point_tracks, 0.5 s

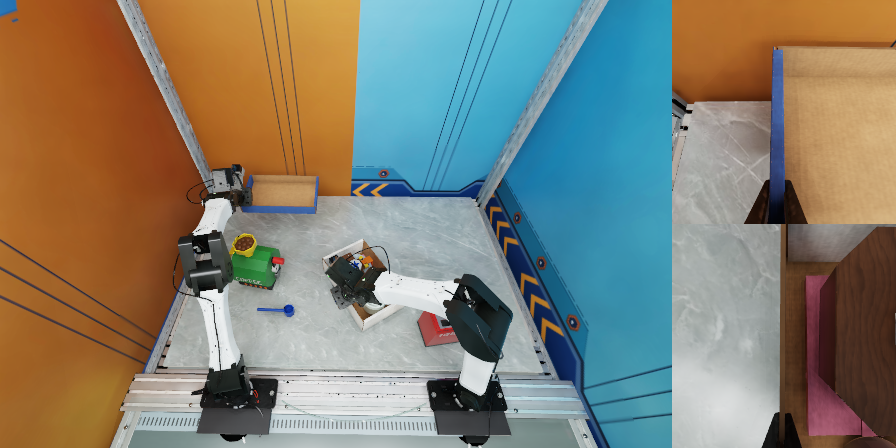R 24 220 884, -22 27 94, 87 -38 31, 2. L -349 -110 1061, 1 -18 98, 100 1 -1, 9. Camera 882, 0 -64 -77
0: (353.8, 291.1, 0.772)
1: (340.4, 294.3, 0.881)
2: (346.4, 291.1, 0.888)
10: (233.1, 198.2, 0.943)
11: (248.7, 195.3, 1.061)
12: (241.3, 195.3, 1.061)

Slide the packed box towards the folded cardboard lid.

0: (348.8, 262.2, 0.820)
1: (332.0, 272.8, 0.918)
2: (335.6, 268.6, 0.928)
10: (233.1, 198.2, 0.943)
11: (247.6, 195.3, 1.061)
12: (242.4, 195.3, 1.061)
